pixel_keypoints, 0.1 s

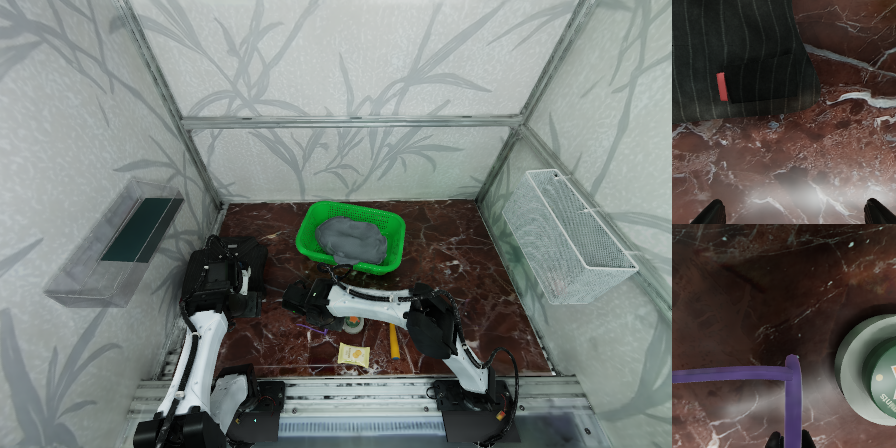R -20 290 844, 8 44 89, 96 20 -19, 6. L -261 235 808, 0 27 96, 100 -2 0, 69. Camera 885, -1 -64 -77

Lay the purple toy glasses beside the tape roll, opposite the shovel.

R486636511489643508494645511 L397620500428619500396620500
